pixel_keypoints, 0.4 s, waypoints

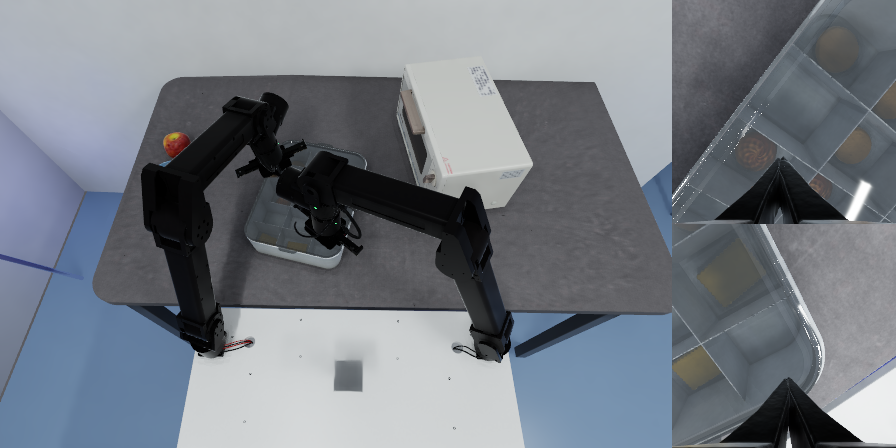R -17 46 860, 3 51 86, 73 57 -37, 0. L -141 -121 965, 9 34 93, 91 -40 6, 0. Camera 885, -2 -48 -88

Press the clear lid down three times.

R489484501489521504496529504 L431392507445428506438433505
